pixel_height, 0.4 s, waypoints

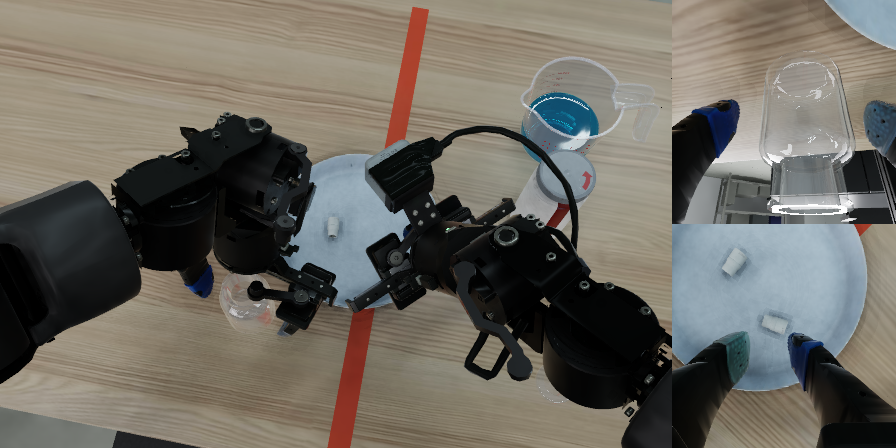R 58 603 230, -30 85 43, 83 1 55, 23. L -86 628 178, -13 95 -28, 90 -1 -43, 78. Camera 656, 0 92 39, 100 0 0

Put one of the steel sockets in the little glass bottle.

R394242047501518500508 L240294068516507487501
